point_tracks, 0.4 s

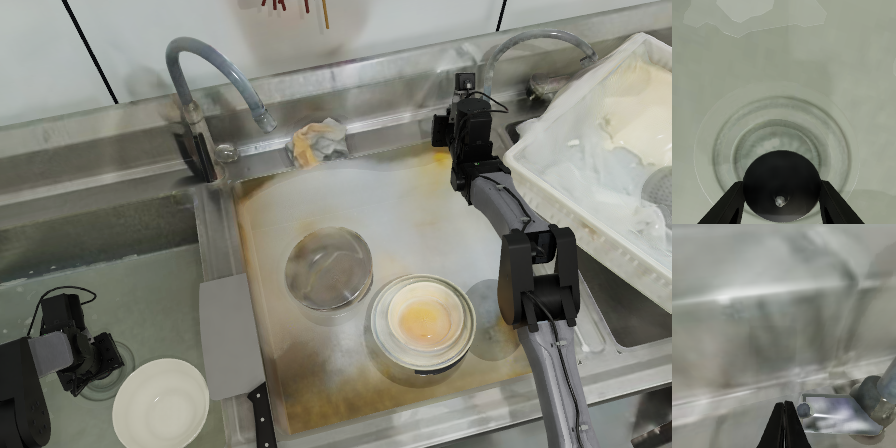R 234 -229 1152, 0 -64 77, 100 -2 -2, 2. L -455 272 1104, -13 32 94, 85 -45 27, 55. Camera 988, -2 -54 -84
0: (463.3, 140.9, 1.059)
1: (447.3, 109.7, 1.152)
2: (458.4, 109.4, 1.151)
10: (81.1, 359.3, 0.992)
11: (117.7, 355.8, 1.114)
12: (80.1, 375.8, 1.094)

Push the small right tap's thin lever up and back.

0: (466.1, 138.0, 1.051)
1: (452.0, 104.8, 1.142)
2: (463.0, 104.7, 1.141)
10: (81.1, 358.8, 0.996)
11: (115.7, 356.4, 1.117)
12: (83.5, 373.6, 1.101)
